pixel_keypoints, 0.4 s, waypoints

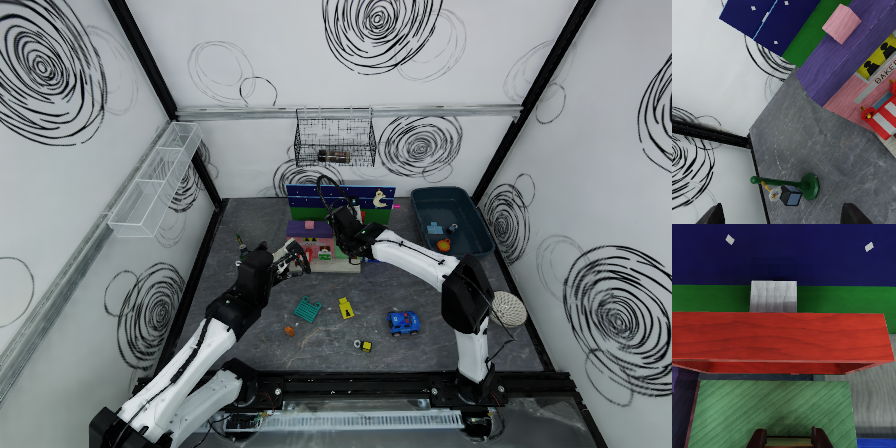R 54 19 898, 3 -18 98, 100 1 -3, 24. L -185 80 770, -4 -46 89, 58 71 39, 59. Camera 890, 0 -64 -77

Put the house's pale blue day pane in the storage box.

R519516478513504481523504481 L426583501445557503424526499
